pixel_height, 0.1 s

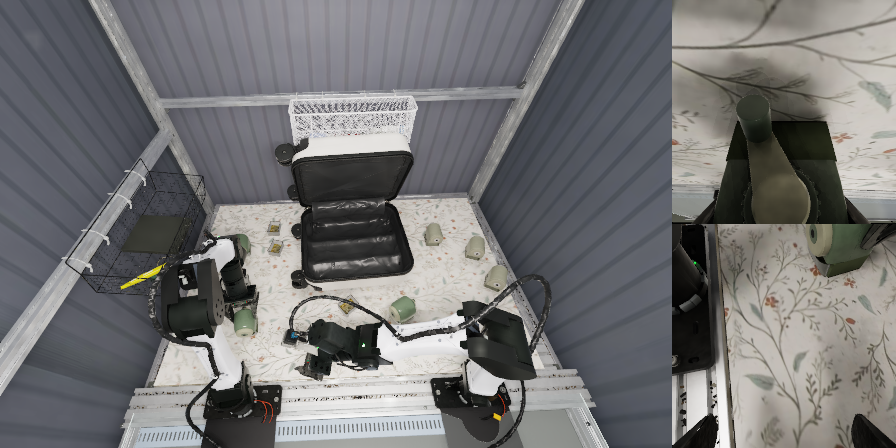R -103 790 216, -71 70 12, 16 -1 99, 79. L -292 820 327, 9 88 -46, 98 0 19, 62. Camera 873, -1 76 65, 100 2 0

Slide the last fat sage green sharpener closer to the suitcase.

R303353083500500500499 L244317052500500500514
